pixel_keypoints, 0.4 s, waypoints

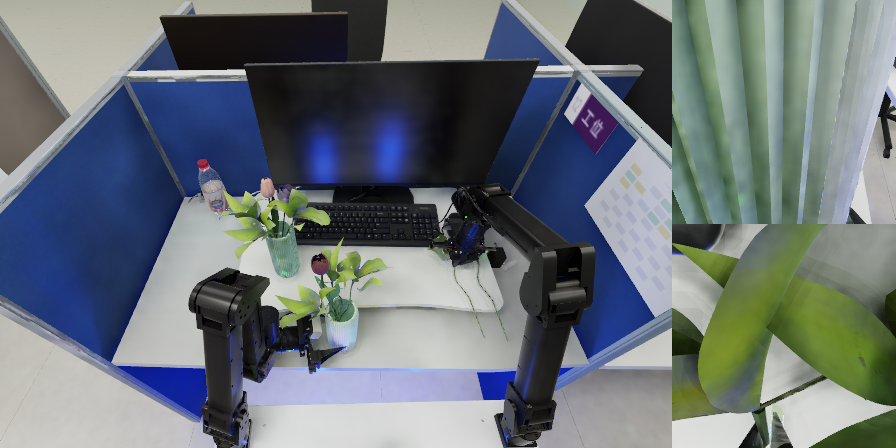R 327 109 905, -5 66 75, 100 4 2, 3. L 6 271 817, 98 -5 20, 17 74 -65, 72. Camera 854, -2 -64 -77

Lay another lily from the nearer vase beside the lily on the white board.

R634522506610563504627564504 L454671500506687506499639500
